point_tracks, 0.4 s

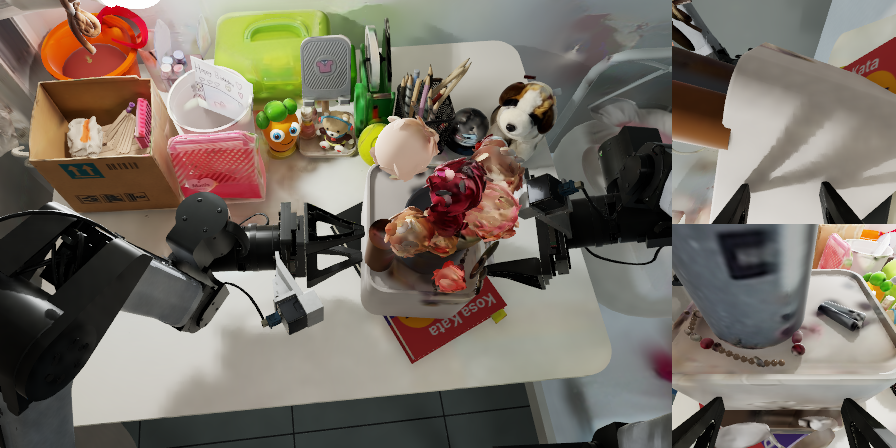R 185 14 645, -91 14 39, 2 -92 39, 87. L 22 26 658, 100 -4 5, -1 63 78, 51. Camera 728, 1 -40 -91
0: (591.8, 221.4, 0.599)
1: (489.0, 276.7, 0.624)
2: (481.4, 196.1, 0.666)
10: (258.0, 248.3, 0.652)
11: (352.4, 260.6, 0.685)
12: (354.6, 227.2, 0.630)

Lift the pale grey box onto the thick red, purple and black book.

0: (579.6, 230.6, 0.603)
1: (480.8, 289.6, 0.619)
2: (469.1, 210.6, 0.669)
10: (272.1, 257.2, 0.658)
11: (364.2, 275.8, 0.689)
12: (369.5, 241.6, 0.638)
